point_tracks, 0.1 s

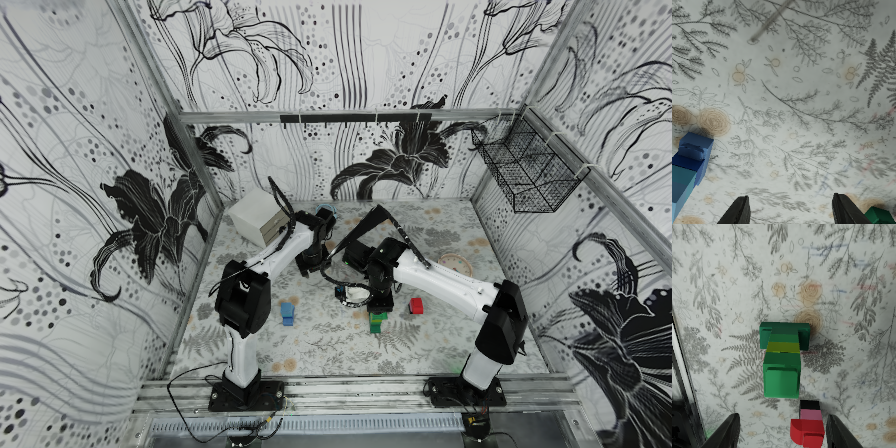R 114 226 779, 2 65 76, -3 -76 65, 53. L -70 155 884, 1 64 77, 92 -31 25, 46. Camera 906, -1 -64 -77
0: (379.8, 282.5, 0.688)
1: (377.3, 315.5, 0.755)
2: (374.2, 291.3, 0.803)
10: (311.7, 251.0, 0.792)
11: (323.9, 268.3, 0.892)
12: (304.9, 275.4, 0.876)

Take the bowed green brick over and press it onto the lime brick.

0: (381.8, 281.3, 0.679)
1: (378.8, 314.8, 0.746)
2: (375.6, 289.9, 0.794)
10: (311.7, 251.0, 0.792)
11: (323.9, 268.3, 0.892)
12: (305.0, 275.4, 0.876)
